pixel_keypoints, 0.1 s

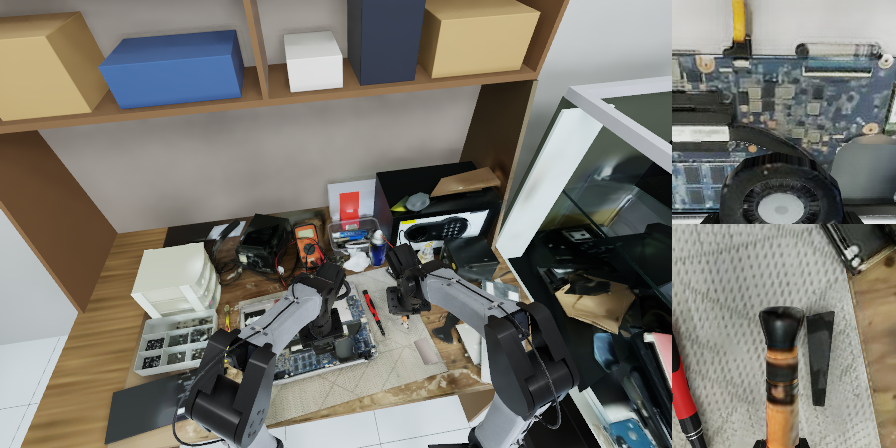R 180 224 877, 1 46 89, 100 -5 2, 13. L -35 293 819, 4 67 74, 96 -22 14, 52. Camera 866, -3 -68 -73

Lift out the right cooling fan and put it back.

R562605511550625507556623509 L464652495481680492457690494
